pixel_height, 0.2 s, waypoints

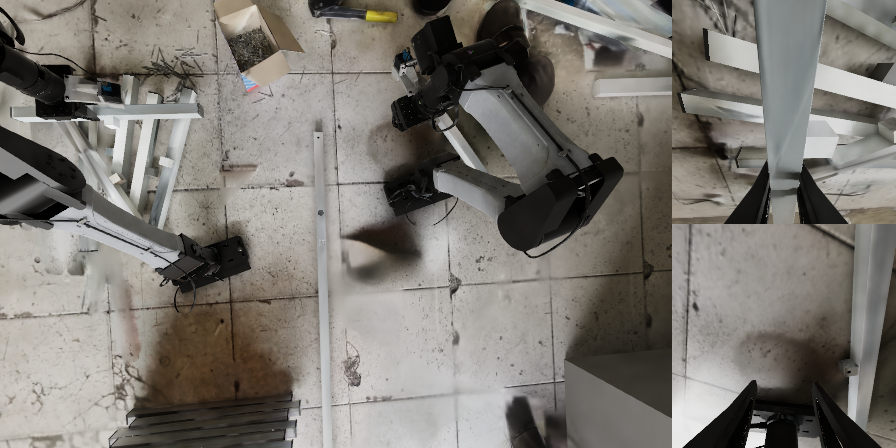R 221 620 257, -5 100 8, 91 2 41, 59. L -506 626 251, -2 100 -3, 6 -3 -100, 24. Camera 708, 8 100 -1, 100 -8 0

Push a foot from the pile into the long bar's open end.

R407117084501503498501 L089109094504502497476
